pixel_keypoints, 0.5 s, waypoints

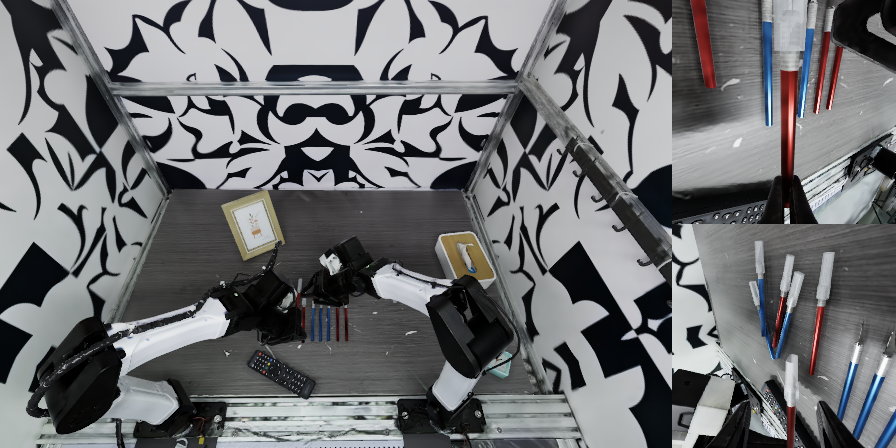R -66 193 858, -77 41 49, 64 48 60, 46. L -88 280 811, 52 52 67, 85 -36 -39, 7. Camera 885, 1 -63 -78

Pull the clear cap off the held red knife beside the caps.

R505593522464608525478618518 L436642499472664497465666494
